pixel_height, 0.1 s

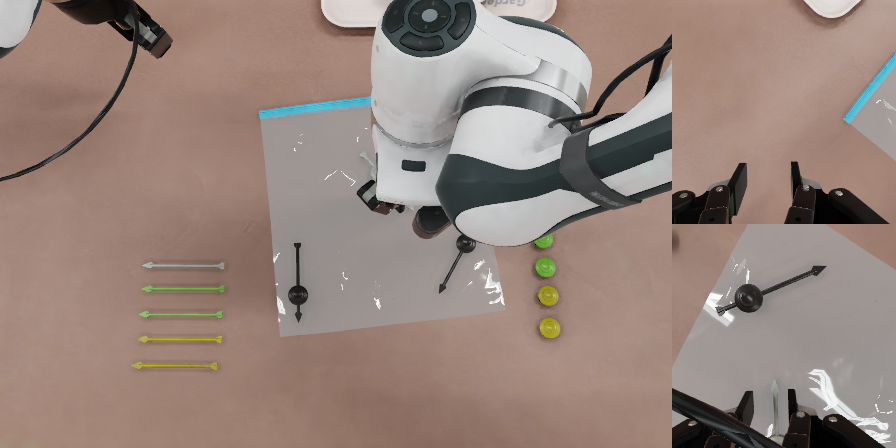R 64 841 353, 1 100 0, -78 1 -63, 32. L -231 740 506, 18 97 19, 73 0 -68, 40. Camera 865, -2 94 35, 100 2 0

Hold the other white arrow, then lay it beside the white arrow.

R401193017499500502501 L147037125500500500499
